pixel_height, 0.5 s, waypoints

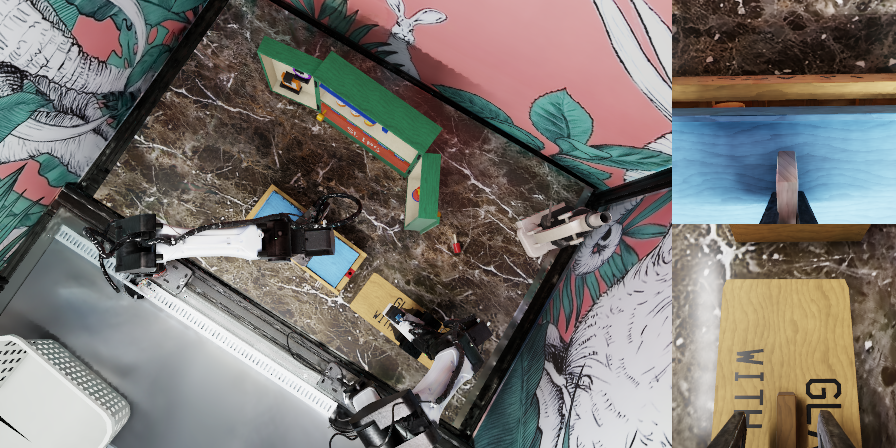R 151 1181 -88, -49 79 37, 60 0 80, 40. L -84 1140 100, 12 98 13, 80 -1 -60, 9. Camera 1229, 0 99 12, 100 0 0

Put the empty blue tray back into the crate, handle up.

R399320048500500500501 L303241075485501511491
